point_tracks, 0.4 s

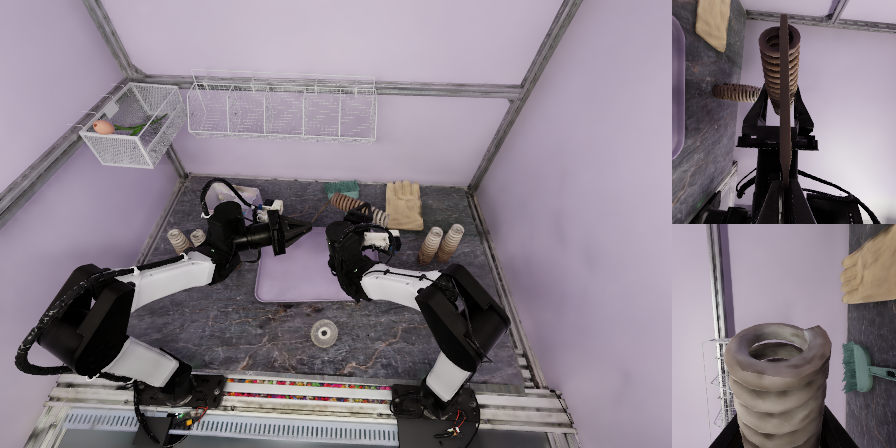R 80 -31 792, 38 -67 64, -4 68 73, 46. L -75 8 732, 95 -18 27, 7 -70 -71, 5. Camera 824, 1 -62 -79
0: (350.1, 244.3, 0.715)
1: (366.9, 203.6, 0.768)
2: (364.1, 220.9, 0.816)
10: (257.0, 236.3, 0.699)
11: (306.0, 223.7, 0.723)
12: (306.0, 230.6, 0.740)

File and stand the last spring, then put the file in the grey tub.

0: (350.1, 244.3, 0.715)
1: (365.9, 209.8, 0.784)
2: (365.0, 215.1, 0.799)
10: (259.0, 236.8, 0.699)
11: (308.1, 225.4, 0.724)
12: (308.0, 231.0, 0.738)
